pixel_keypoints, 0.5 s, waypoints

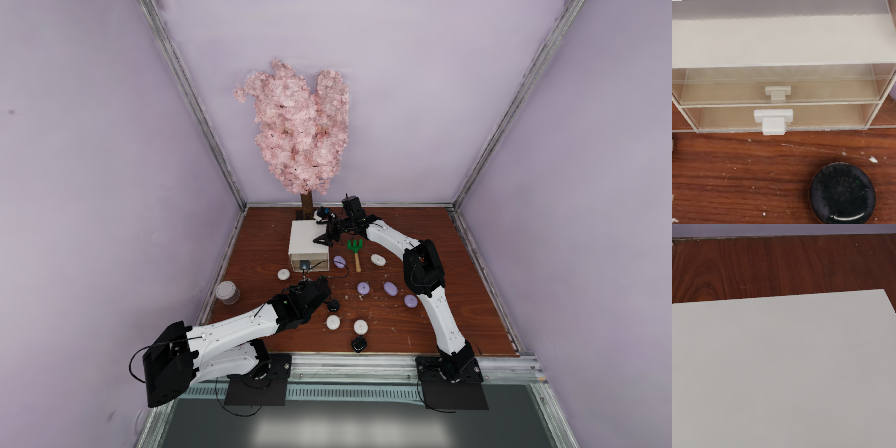R -74 30 912, -90 21 39, 9 -77 63, 87. L -100 207 804, -2 -23 97, 100 0 2, 0. Camera 876, -1 -64 -77

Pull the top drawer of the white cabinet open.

L468614500475586500469586500
